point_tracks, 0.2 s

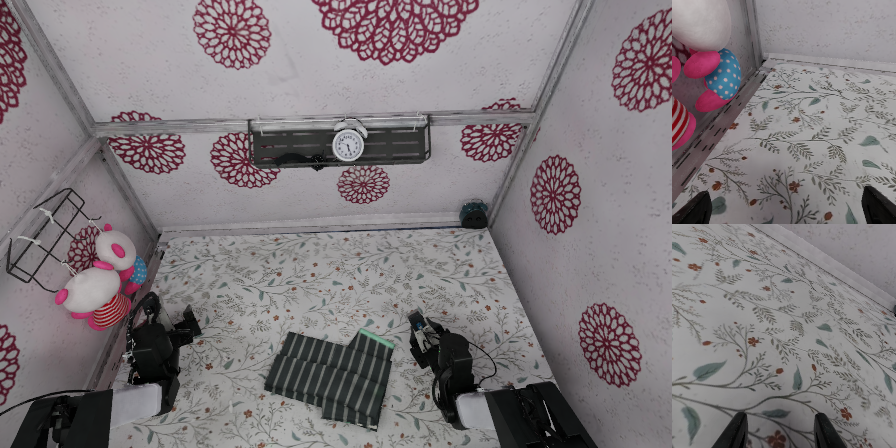R 218 260 880, -16 -39 91, 85 -51 -7, 41. L -421 232 873, -34 -42 84, 93 -26 24, 92. Camera 887, -2 -69 -72
0: (441.9, 361.5, 0.772)
1: (411.0, 331.9, 0.882)
2: (431.8, 320.2, 0.878)
10: (165.9, 350.4, 0.772)
11: (192.3, 308.5, 0.886)
12: (145.7, 323.1, 0.859)

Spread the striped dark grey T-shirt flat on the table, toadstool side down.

0: (432.3, 356.7, 0.769)
1: (398.6, 332.8, 0.878)
2: (415.3, 316.4, 0.876)
